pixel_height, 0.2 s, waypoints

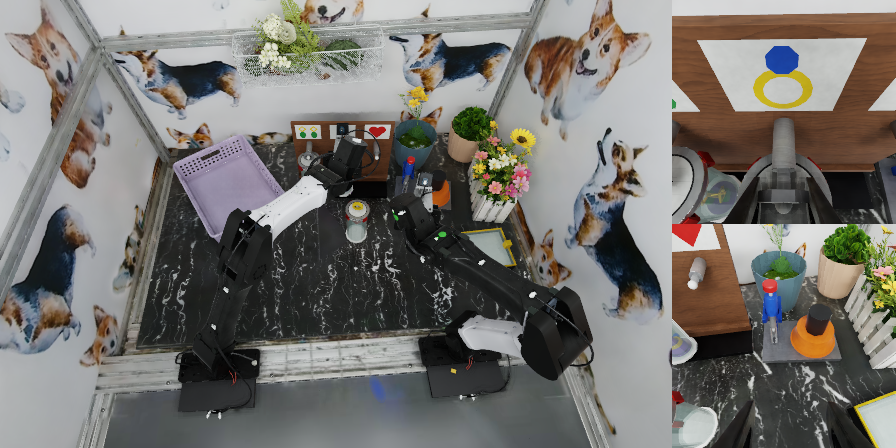R 190 774 531, 15 50 85, 99 0 -17, 48. L 0 782 708, 2 50 86, 100 0 -2, 30. Camera 977, -2 85 52, 100 2 0

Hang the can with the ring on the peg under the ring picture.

R417205203500500500501 L343156193500500500488
